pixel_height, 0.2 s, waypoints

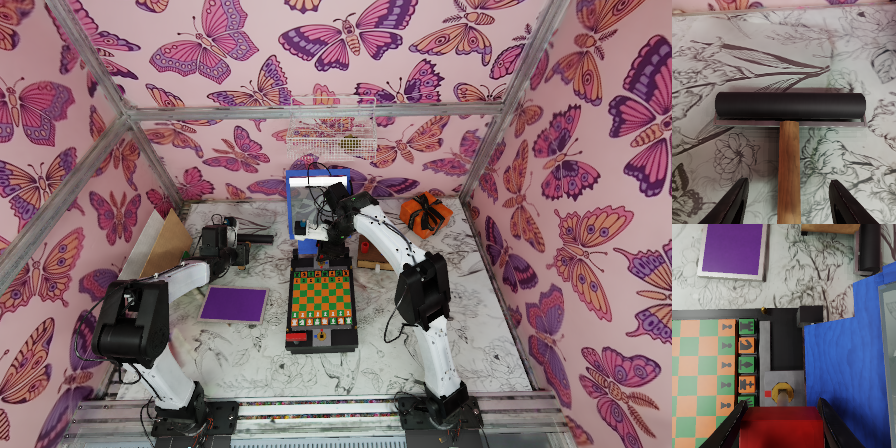R -51 731 483, -50 86 -1, -2 0 100, 48. L -326 815 548, 3 71 70, 100 0 -5, 57. Camera 888, 0 78 63, 100 1 0

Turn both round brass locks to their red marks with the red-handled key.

R320253152499500499489 L239250073500500500499
